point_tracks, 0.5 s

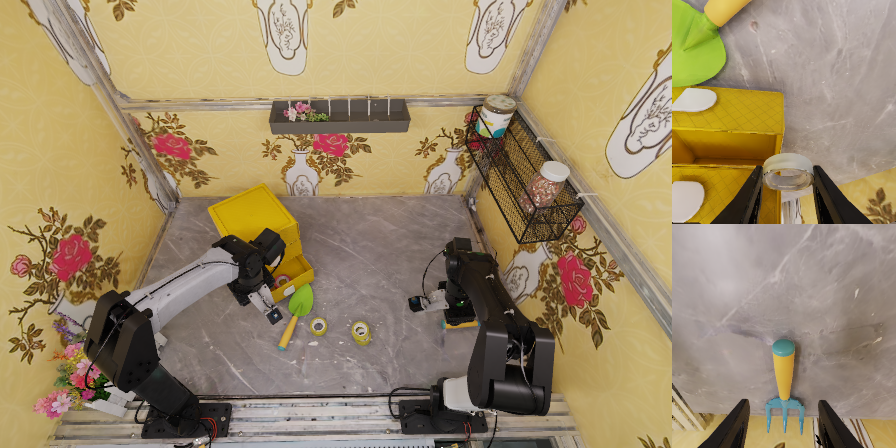R 310 239 841, 15 64 76, -2 -76 65, 51. L -223 187 852, -16 48 86, -77 49 -42, 38. Camera 885, -2 -65 -76
0: (458.5, 291.9, 0.751)
1: (455.5, 326.0, 0.818)
2: (448.6, 301.0, 0.864)
10: (250.5, 278.1, 0.748)
11: (244.2, 299.2, 0.839)
12: (262.9, 286.7, 0.864)

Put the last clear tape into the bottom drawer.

0: (458.5, 292.0, 0.750)
1: (455.5, 325.9, 0.819)
2: (448.6, 301.2, 0.864)
10: (264.1, 268.6, 0.762)
11: (252.8, 288.3, 0.852)
12: (269.7, 278.5, 0.876)
